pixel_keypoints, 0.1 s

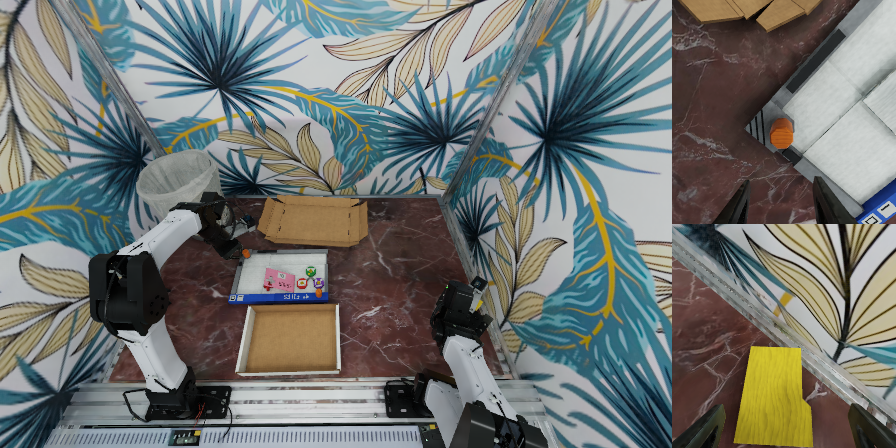R 396 245 733, 69 1 72, 63 48 -61, 89. L -342 93 836, 13 49 86, 69 58 -44, 44. Camera 798, 1 -62 -78

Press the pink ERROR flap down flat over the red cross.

R618638500614603503652644496 L388513442414548446402528452
